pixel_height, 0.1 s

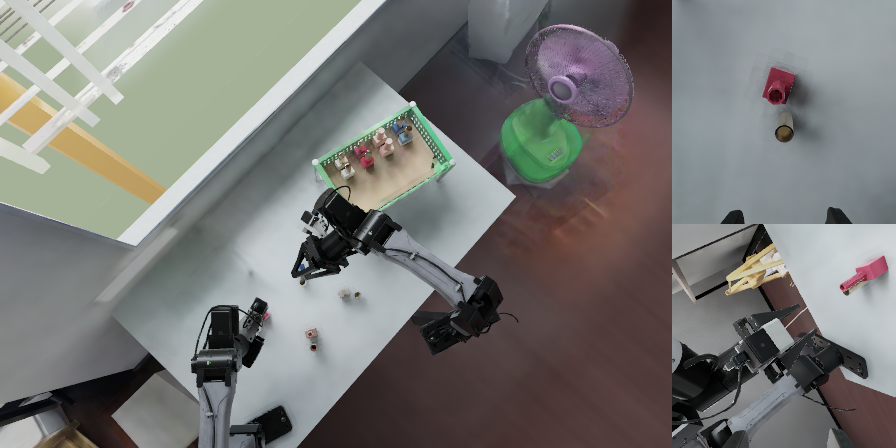R -76 1064 73, -70 49 -52, 60 80 -6, 43. L -218 1187 -73, 7 99 15, 88 1 -48, 43. Camera 1322, 0 99 17, 100 0 0

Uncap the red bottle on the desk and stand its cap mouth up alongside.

R303273258500500500501 L247337140499500500501
